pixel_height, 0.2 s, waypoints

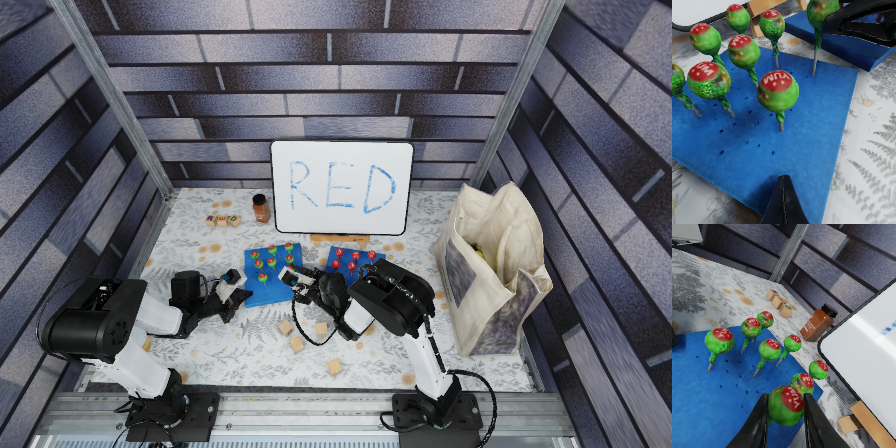R -125 783 477, -72 15 68, 54 -50 68, 27. L -255 843 435, 68 50 54, 60 4 -80, 0. Camera 873, 0 77 64, 100 0 0

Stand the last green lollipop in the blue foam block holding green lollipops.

R292273074501500501473 L248299019493499501500
